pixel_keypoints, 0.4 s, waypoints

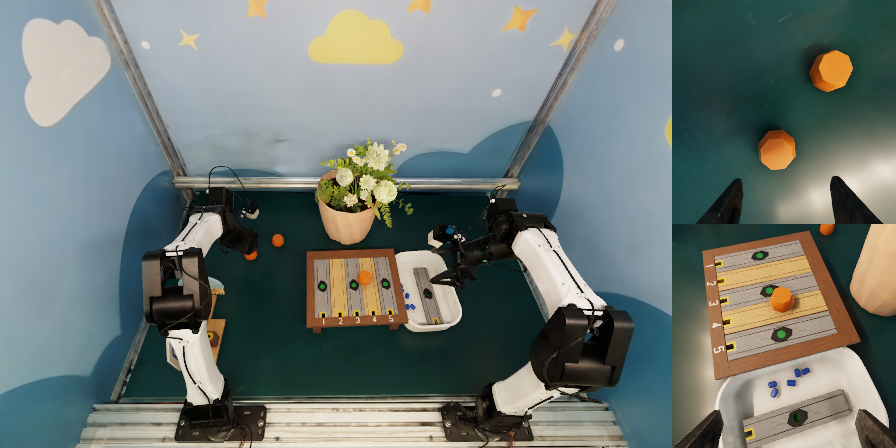R 250 102 809, -70 34 63, 20 -75 63, 91. L -274 62 996, 14 31 94, 93 29 -23, 57. Camera 890, 2 -64 -77

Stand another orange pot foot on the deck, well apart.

R646540500599591497600533503 L392515502422537501398524502
